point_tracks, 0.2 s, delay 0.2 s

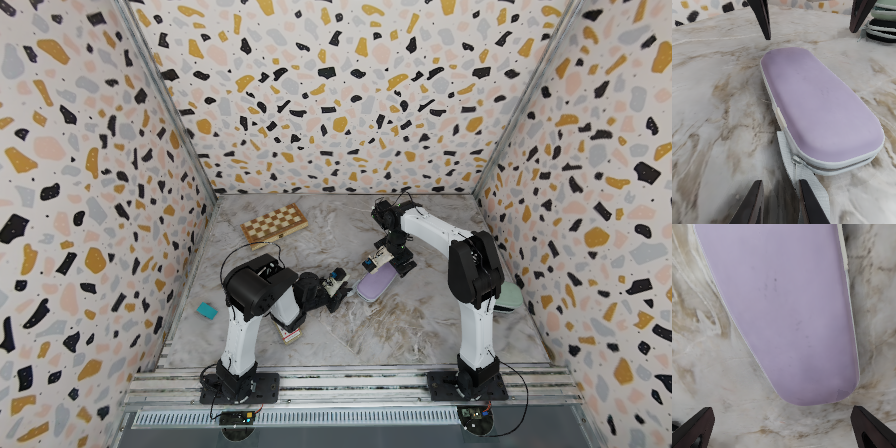R 190 136 925, 7 68 73, -50 -61 61, 94. L 37 212 927, 79 -14 60, 53 63 -56, 24. Camera 870, 1 -64 -77
0: (396.2, 242.0, 0.837)
1: (404.1, 277.2, 0.890)
2: (382.7, 253.3, 0.960)
10: (317.2, 298.4, 0.855)
11: (350.7, 292.7, 0.915)
12: (343.5, 282.8, 0.939)

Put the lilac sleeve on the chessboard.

0: (406.9, 242.7, 0.805)
1: (402.2, 281.8, 0.854)
2: (391.8, 252.4, 0.930)
10: (317.2, 298.4, 0.855)
11: (350.7, 292.8, 0.915)
12: (343.4, 282.8, 0.939)
